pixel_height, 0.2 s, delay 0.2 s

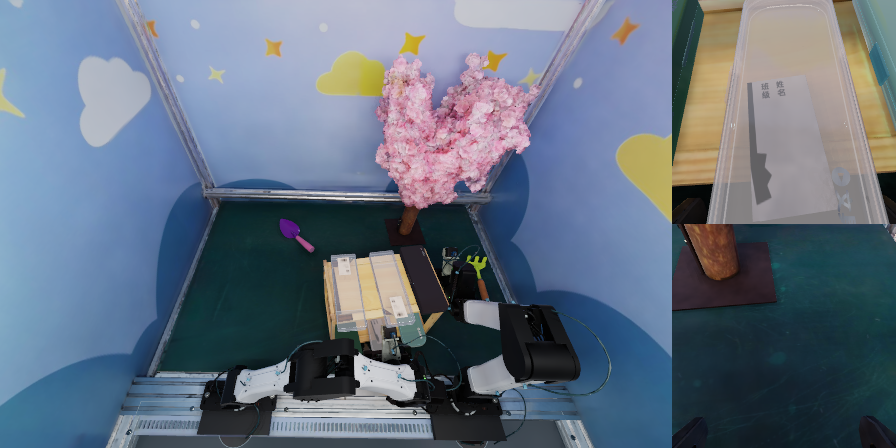R 381 830 494, 8 55 83, 100 -4 -7, 92. L 155 874 253, -12 61 78, 99 5 12, 92. Camera 899, 2 77 64, 100 -2 0

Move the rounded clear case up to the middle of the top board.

L382345038500500495468
